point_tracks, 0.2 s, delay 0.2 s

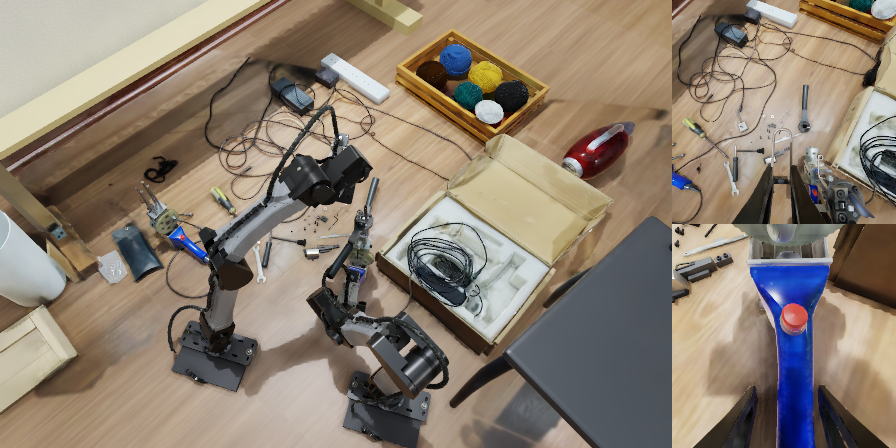R 36 213 1315, 16 -19 97, 97 22 -12, 54. L 0 -99 1128, 11 -18 98, 97 21 -7, 17. Camera 1260, -1 -51 -86
0: (342.5, 318.0, 1.199)
1: (336.0, 298.2, 1.320)
2: (362.3, 304.8, 1.311)
10: (329.9, 187.4, 1.011)
11: (343.8, 183.6, 1.127)
12: (328.4, 180.4, 1.129)

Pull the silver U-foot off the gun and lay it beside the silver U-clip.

0: (339.7, 325.3, 1.166)
1: (333.9, 302.9, 1.286)
2: (361.0, 310.2, 1.276)
10: (323.0, 175.7, 1.075)
11: (335.7, 180.8, 1.192)
12: (328.1, 178.6, 1.195)
